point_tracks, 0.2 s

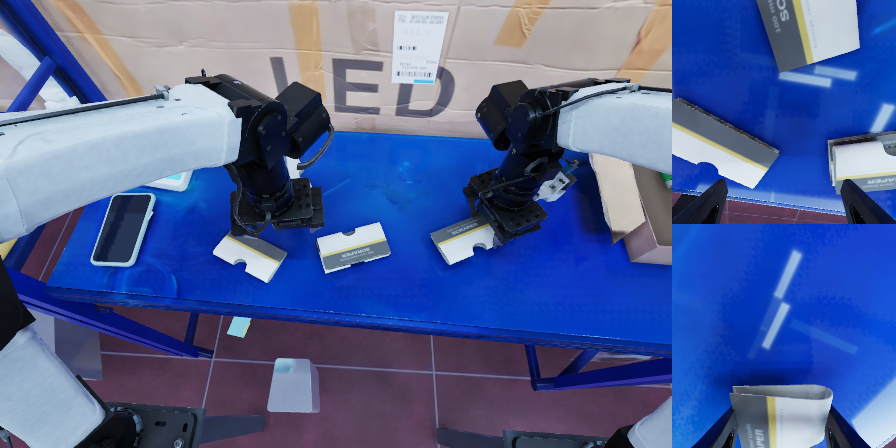R 252 6 583, 5 52 85, 37 78 -50, 61. L -82 8 560, 3 46 88, 99 -10 2, 85. Camera 559, -3 -47 -88
0: (516.0, 182.9, 0.481)
1: (474.4, 209.0, 0.604)
2: (502.9, 247.7, 0.563)
10: (269.2, 186.8, 0.453)
11: (317.1, 225.5, 0.561)
12: (251.3, 232.3, 0.559)

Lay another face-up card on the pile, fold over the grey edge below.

0: (467.5, 171.3, 0.446)
1: (436.0, 203.7, 0.565)
2: (456.3, 237.2, 0.534)
10: (233.2, 188.5, 0.448)
11: (277.7, 212.3, 0.571)
12: (218.9, 246.5, 0.540)
